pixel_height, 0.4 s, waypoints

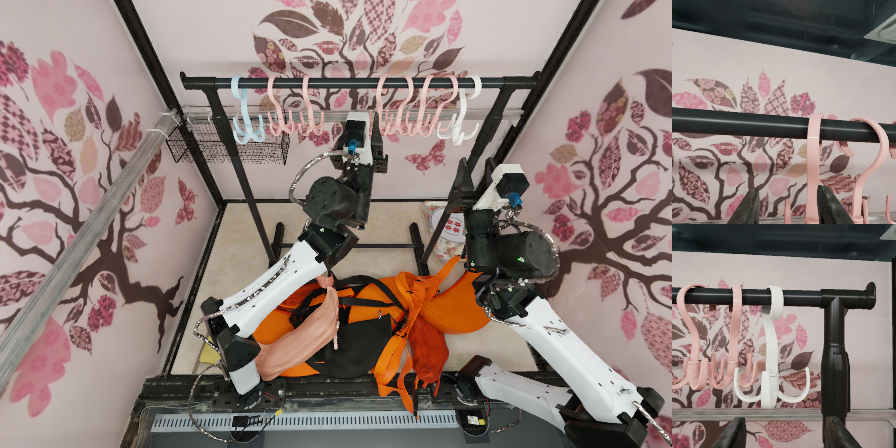R 265 329 411, 1 -48 88, 100 -1 -2, 43. L 54 272 470, 14 -53 84, 98 -7 -21, 36. Camera 906, 0 78 63, 100 0 0

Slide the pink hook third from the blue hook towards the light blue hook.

R476165576500501500499 L375118639501505494499
